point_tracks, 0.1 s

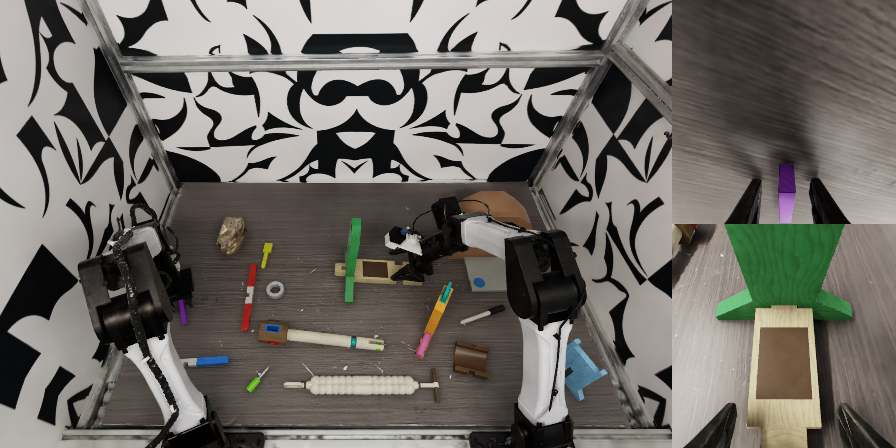R 151 104 984, -76 40 52, 2 -78 63, 71. L -384 201 953, 3 71 71, 94 -26 22, 33. Camera 882, 0 -63 -78
0: (436.3, 247.1, 0.922)
1: (396.0, 279.7, 0.956)
2: (393.2, 249.8, 1.013)
10: (164.7, 275.3, 0.868)
11: (192.4, 301.5, 0.959)
12: (170.4, 308.1, 0.947)

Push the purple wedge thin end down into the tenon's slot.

0: (436.3, 247.2, 0.922)
1: (396.0, 279.7, 0.956)
2: (393.2, 249.8, 1.013)
10: (164.7, 275.2, 0.867)
11: (191.7, 301.6, 0.958)
12: (171.4, 307.6, 0.947)
